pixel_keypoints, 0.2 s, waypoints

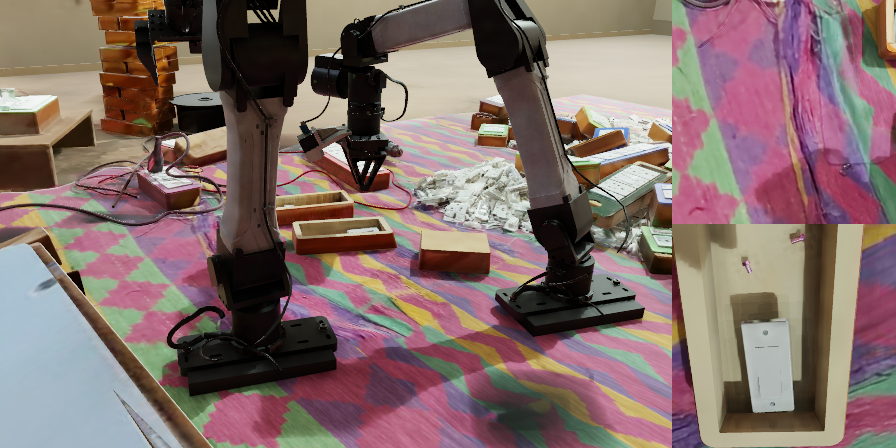R 47 -78 1088, -1 92 39, -17 -39 91, 38. L -216 -221 899, -14 62 77, 96 -9 25, 95. Camera 462, 0 -92 -38

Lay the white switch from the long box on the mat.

R527362512528466513523452508
